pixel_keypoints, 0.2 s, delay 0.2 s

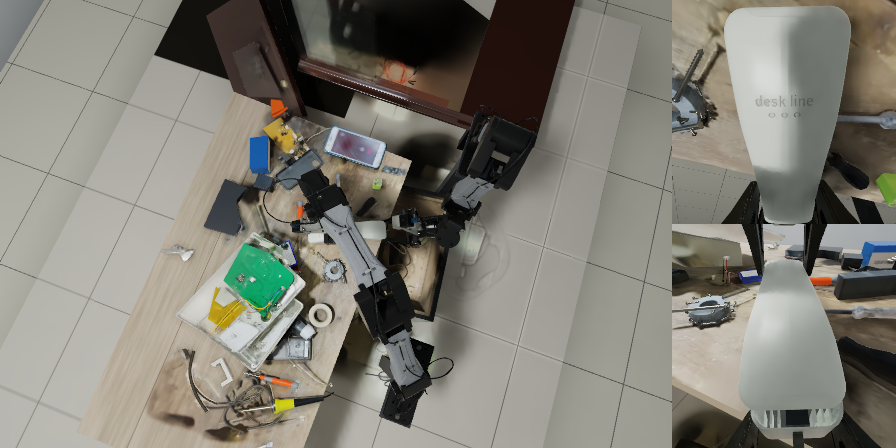R 134 19 1165, -95 10 29, -4 -98 21, 47. L 19 15 1108, 21 22 95, -4 -97 23, 39. Camera 1153, -1 -23 -97

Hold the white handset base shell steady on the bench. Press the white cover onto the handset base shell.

R593504500549527501548495499 L500491506509493505510521507
